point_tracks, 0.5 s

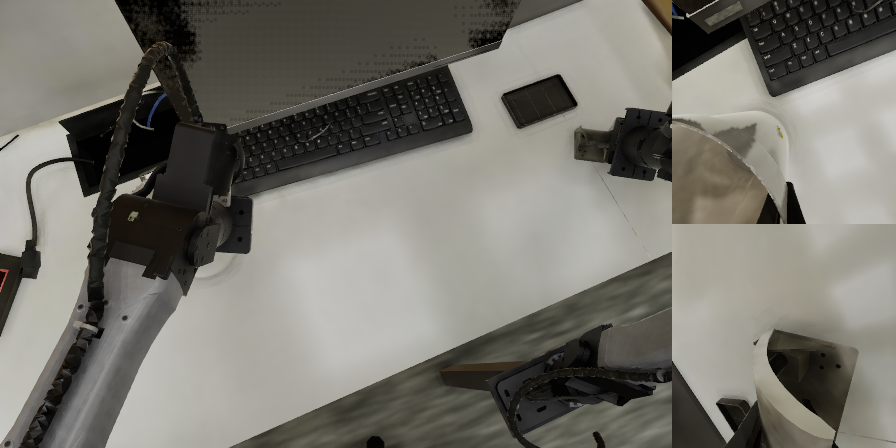R 455 -138 808, 7 -25 97, -14 96 26, 27. L -152 -7 648, -6 -8 99, 100 6 7, 6. Camera 761, 0 -29 -96
0: (653.7, 147.2, 0.692)
1: (617.6, 125.4, 0.802)
2: (609.5, 154.3, 0.814)
10: (200.9, 226.3, 0.528)
11: (229.9, 218.9, 0.648)
12: (209.9, 217.7, 0.647)

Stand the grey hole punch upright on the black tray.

0: (654.0, 146.6, 0.692)
1: (617.2, 127.4, 0.803)
2: (610.4, 151.4, 0.813)
10: (145.5, 238.5, 0.483)
11: (197.7, 229.0, 0.602)
12: (181.7, 229.2, 0.603)
